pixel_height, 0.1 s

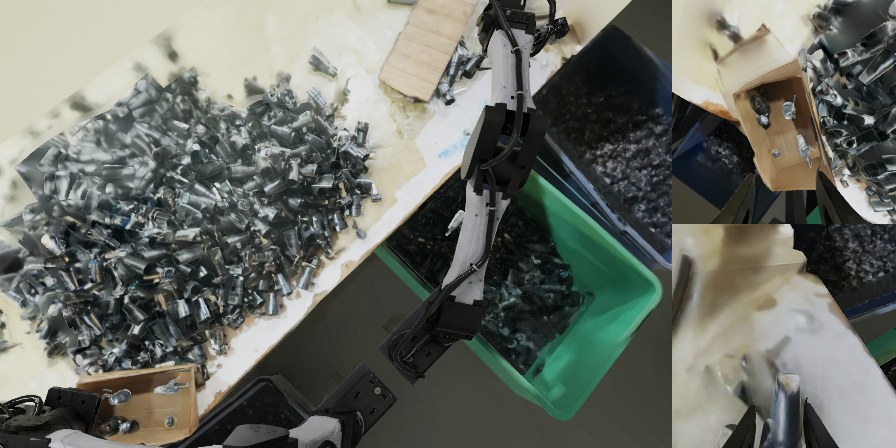R 379 972 561, 50 84 22, 27 9 -96, 31. L -381 793 -130, -21 98 3, 19 2 98, 42. Camera 993, 0 98 21, 100 0 0

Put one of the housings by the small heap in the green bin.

R517064014499502500491 L081418200500500500500
